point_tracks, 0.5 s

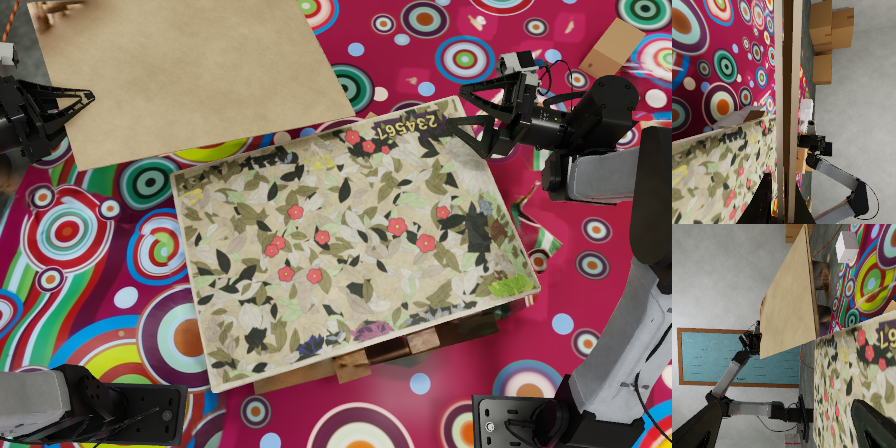R 181 -166 688, -96 -25 10, 3 27 96, 92. L -322 -158 607, 75 -44 50, 34 -38 -86, 11. Camera 938, -2 -32 -95
0: (543.4, 128.3, 0.676)
1: (469.3, 88.7, 0.635)
2: (452.4, 127.8, 0.742)
10: (-20.3, 133.6, 0.547)
11: (83.2, 93.4, 0.593)
12: (85.9, 108.3, 0.620)

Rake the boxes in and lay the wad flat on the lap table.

0: (541.5, 132.9, 0.687)
1: (469.3, 91.1, 0.648)
2: (451.8, 133.4, 0.753)
10: (0.1, 83.3, 0.572)
11: (74.1, 28.9, 0.628)
12: (78.5, 41.8, 0.645)
